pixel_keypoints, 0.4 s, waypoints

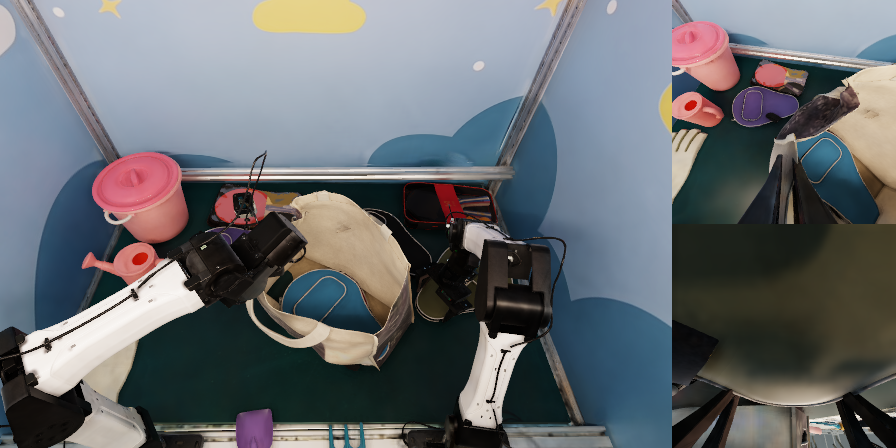R 247 200 952, -27 73 63, 55 65 -53, 97. L -154 49 723, -13 -17 98, 99 -13 11, 12. Camera 879, 1 -63 -77

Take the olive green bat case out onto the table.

R620547408578569422617625424 L419561510434537509421540512
